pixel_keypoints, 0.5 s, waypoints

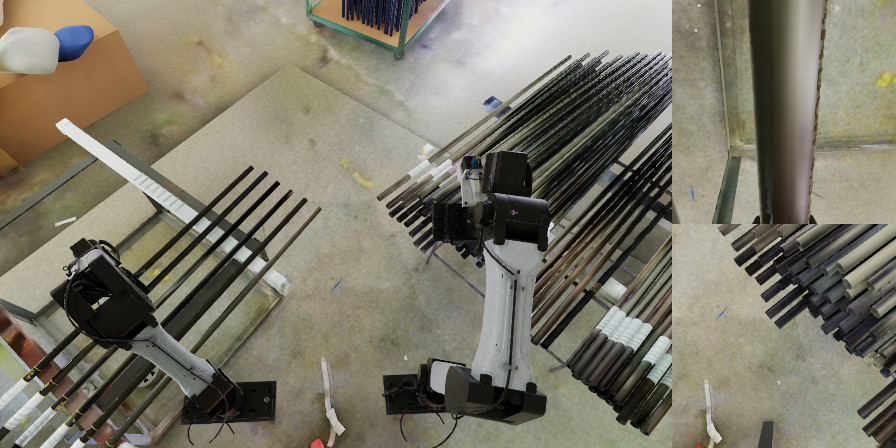R 246 -3 758, 0 2 100, 100 -4 0, 95. L -524 197 1025, -5 46 89, -80 -54 24, 18. Camera 978, -1 -50 -86

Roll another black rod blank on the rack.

R647495500 L294599507302606506310615514
